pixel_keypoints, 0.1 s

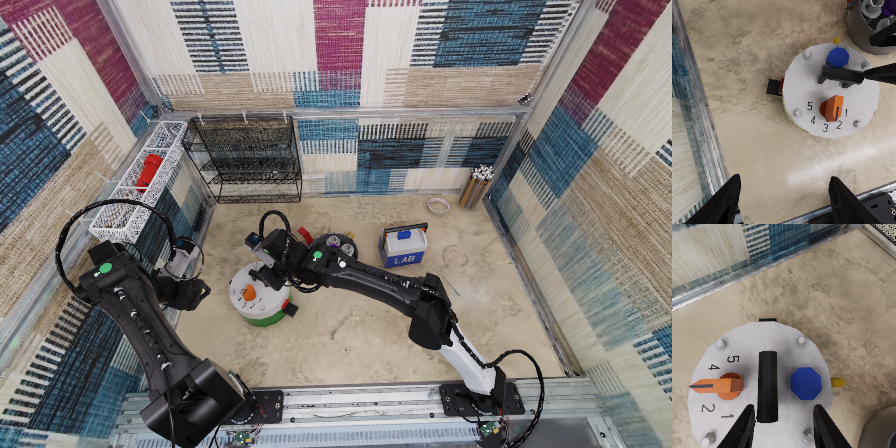R -192 125 808, -63 15 76, 50 -67 54, 41. L -341 154 701, 18 17 97, 95 22 -21, 65. Camera 882, -1 -63 -78

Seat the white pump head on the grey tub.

R446565509418579508430557503 L316600479374602477343581486
